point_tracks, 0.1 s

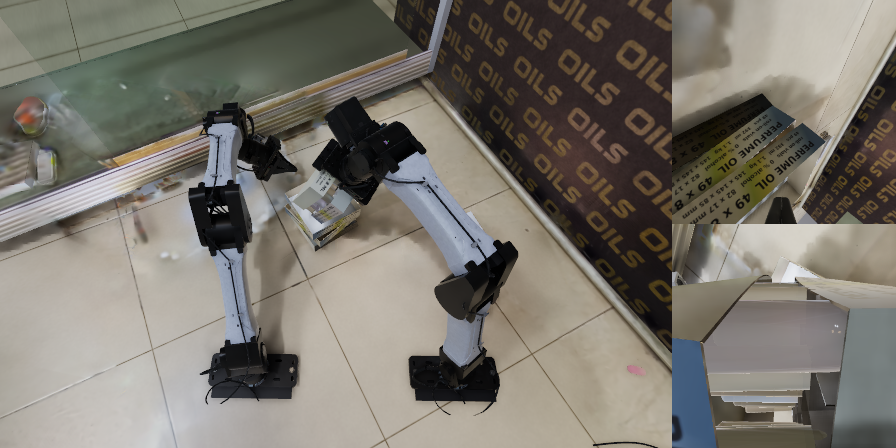R 6 -96 798, -29 8 95, 78 60 19, 87. L -115 -148 989, 75 23 62, 55 -74 -38, 0. Camera 927, 1 -48 -88
0: (358.2, 166.5, 0.684)
1: (318.9, 163.5, 0.788)
2: (357.8, 194.4, 0.808)
10: (252.6, 152.3, 0.915)
11: (294.6, 165.2, 0.986)
12: (290.8, 171.2, 0.993)

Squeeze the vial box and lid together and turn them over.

0: (359.8, 164.9, 0.671)
1: (318.6, 171.5, 0.775)
2: (363.9, 187.3, 0.798)
10: (252.6, 152.4, 0.915)
11: (294.6, 165.2, 0.985)
12: (290.8, 171.3, 0.993)
